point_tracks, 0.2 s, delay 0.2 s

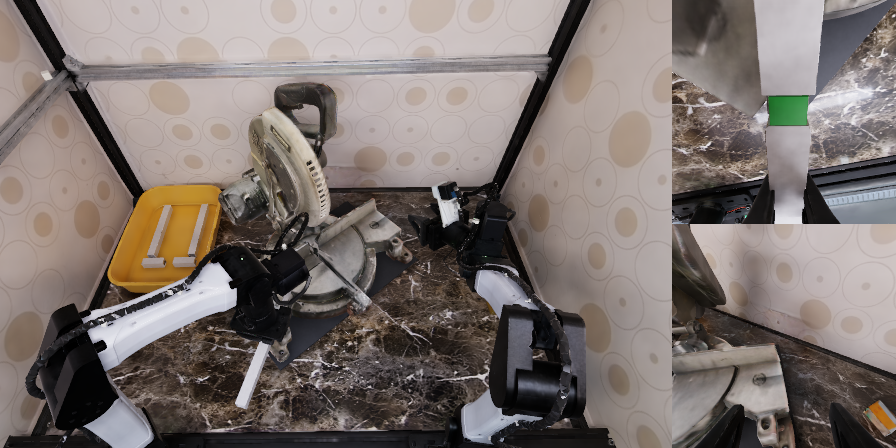R 207 -24 883, -50 -46 74, 86 -39 33, 61. L -141 231 773, -1 64 77, 97 20 -15, 20. Camera 882, -1 -64 -77
0: (462.2, 238.5, 0.795)
1: (410.5, 220.3, 0.870)
2: (437.6, 207.0, 0.897)
10: (258.4, 309.3, 0.681)
11: (276.3, 339.2, 0.770)
12: (257.9, 334.5, 0.776)

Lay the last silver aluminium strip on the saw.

0: (462.3, 238.5, 0.795)
1: (410.4, 220.4, 0.870)
2: (437.7, 207.0, 0.897)
10: (259.9, 280.2, 0.725)
11: (272.3, 311.6, 0.814)
12: (265.7, 306.4, 0.822)
